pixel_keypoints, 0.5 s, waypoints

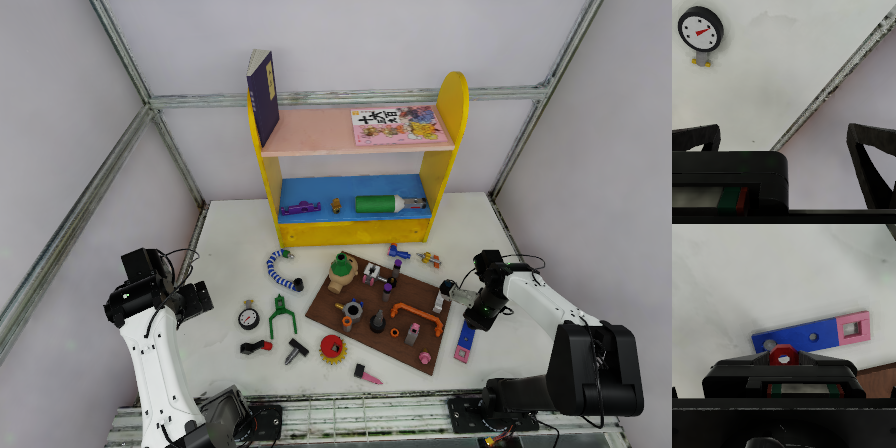R 380 268 846, 2 64 77, -66 58 -47, 28. L -352 199 705, -21 33 92, -87 37 -33, 93. Camera 877, -2 -65 -76

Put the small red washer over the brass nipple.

R654615492641637490635652496 L333623500322647500373613500
